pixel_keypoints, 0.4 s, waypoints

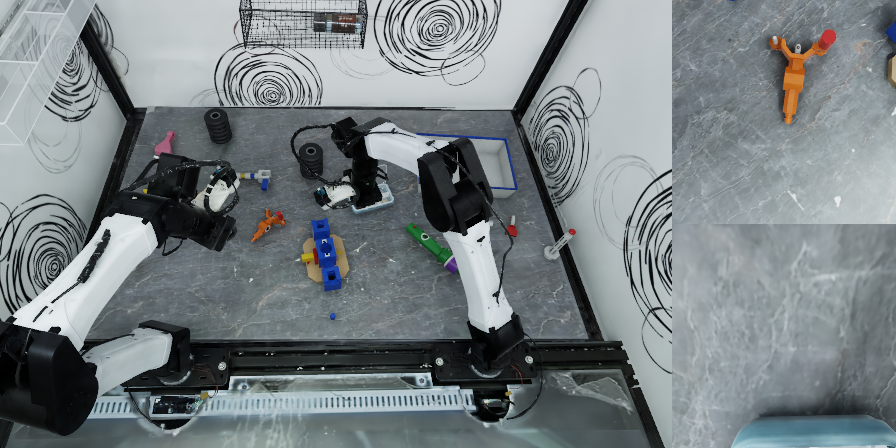R 60 -47 1027, -3 53 85, -30 -81 50, 13. L -233 6 826, 21 9 97, 88 42 -23, 50. Camera 860, 3 -53 -85

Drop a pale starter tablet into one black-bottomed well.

R528427500525477504522467497 L353496500401517499371493501
